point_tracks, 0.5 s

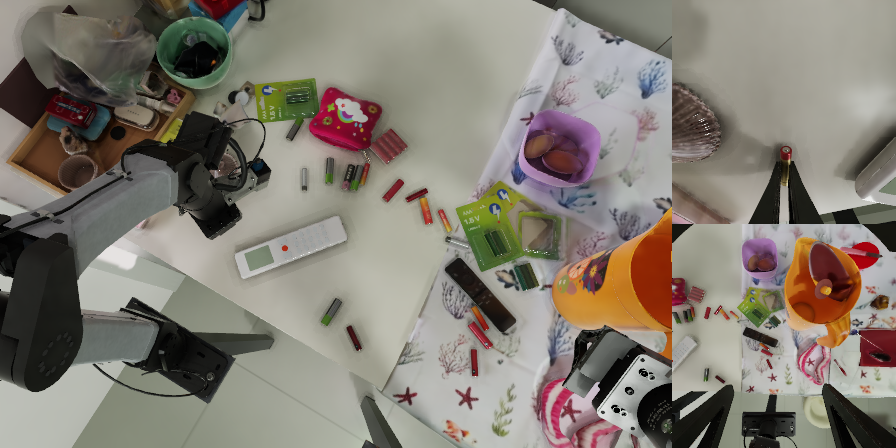R 294 141 432, 21 -16 96, 88 47 -12, 92. L -203 -12 775, 4 25 97, 61 76 -22, 9. Camera 758, 0 -26 -97
0: (700.8, 441.6, 0.317)
1: (576.4, 336.5, 0.439)
2: (682.8, 392.6, 0.426)
10: (200.4, 197.1, 0.659)
11: (228.0, 223.6, 0.772)
12: (219.2, 211.3, 0.779)

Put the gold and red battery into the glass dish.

0: (700.4, 441.2, 0.317)
1: (575.9, 336.2, 0.439)
2: (682.7, 392.3, 0.426)
10: (180.6, 178.6, 0.594)
11: (212.3, 208.0, 0.708)
12: (205.7, 198.8, 0.712)
